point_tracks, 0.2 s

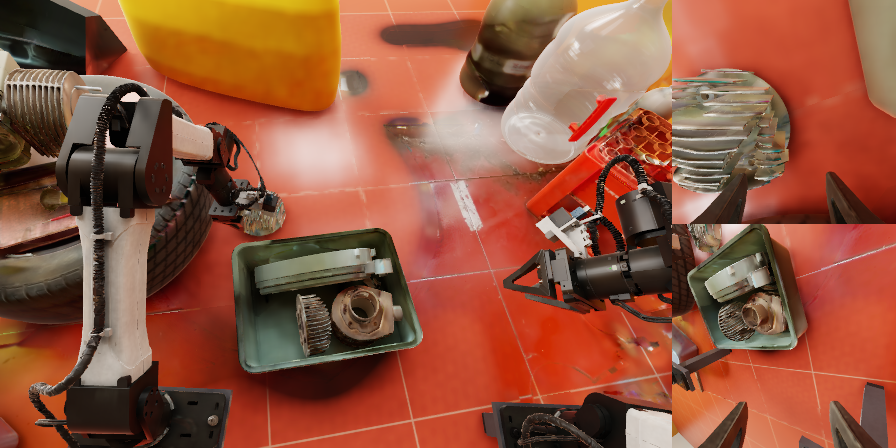R 297 102 515, -57 29 77, 81 36 46, 59. L -229 -16 804, 15 53 83, -18 85 -50, 56. Camera 797, 6 -47 -88
0: (615.3, 275.5, 0.423)
1: (508.5, 281.3, 0.497)
2: (535.4, 294.7, 0.534)
10: (222.5, 187.5, 0.704)
11: (238.9, 230.8, 0.785)
12: (248.8, 205.0, 0.823)

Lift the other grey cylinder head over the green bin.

0: (615.3, 275.6, 0.423)
1: (508.3, 281.2, 0.497)
2: (535.5, 294.7, 0.534)
10: (223.4, 188.2, 0.710)
11: (239.6, 230.0, 0.794)
12: (248.9, 204.4, 0.831)
